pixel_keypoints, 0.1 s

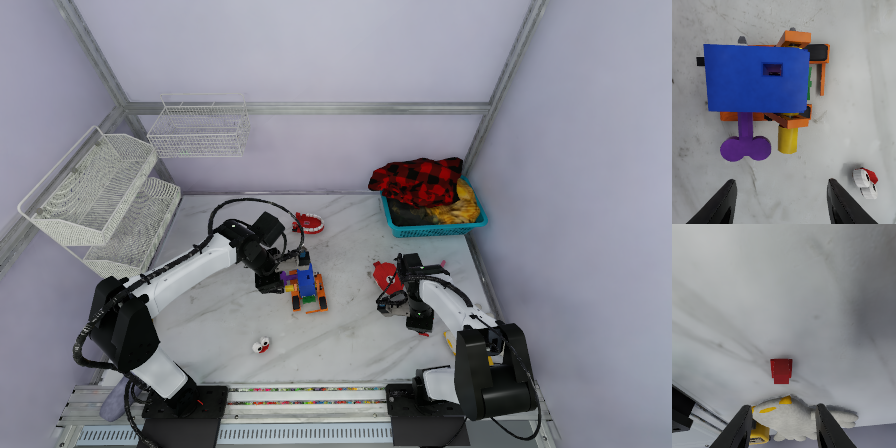R 242 280 826, 24 64 73, 24 -77 59, 44. L -159 158 817, 24 54 81, 20 78 -59, 61. Camera 883, 1 -62 -79

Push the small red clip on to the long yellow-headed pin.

R583619500 L427557513447608501446567511
